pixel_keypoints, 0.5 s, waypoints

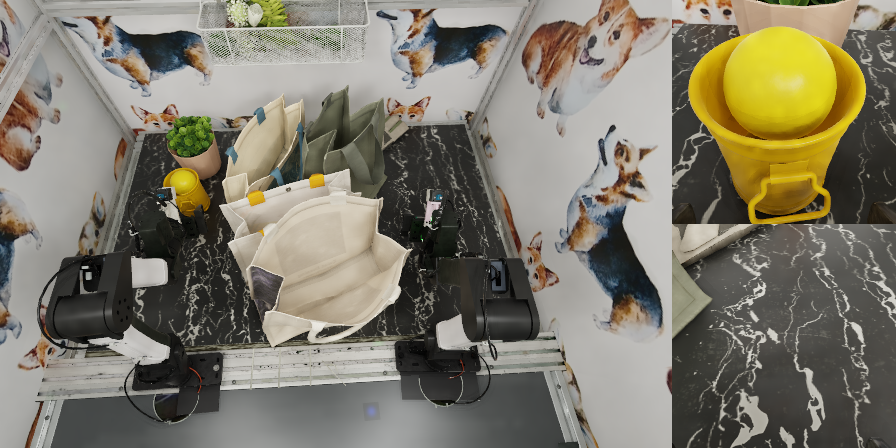R 241 -25 1000, -1 -53 85, 100 4 3, 91. L -414 -38 982, -9 -60 79, 100 -9 5, 90. Camera 921, 1 -49 -87

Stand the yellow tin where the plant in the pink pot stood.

R597523500 L330531451366484457321490457
